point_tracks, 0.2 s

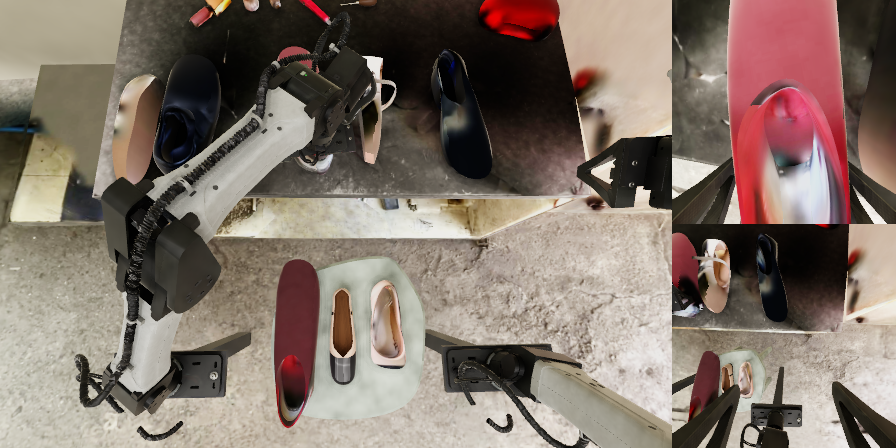R 342 -64 361, -5 -20 98, 100 -5 4, 93. L -45 -160 619, -11 -6 99, 98 -17 10, 94. Camera 638, 1 -23 -97
0: (775.4, 173.0, 0.243)
1: (580.7, 171.4, 0.358)
2: (673.0, 167.2, 0.363)
10: (316.9, 130.3, 0.500)
11: (341.4, 140.5, 0.624)
12: (285.7, 148.5, 0.613)

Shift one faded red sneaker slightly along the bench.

0: (775.3, 173.2, 0.243)
1: (580.7, 171.5, 0.358)
2: (673.0, 167.3, 0.363)
10: (314.2, 125.6, 0.498)
11: (340.7, 134.3, 0.621)
12: (285.0, 143.7, 0.613)
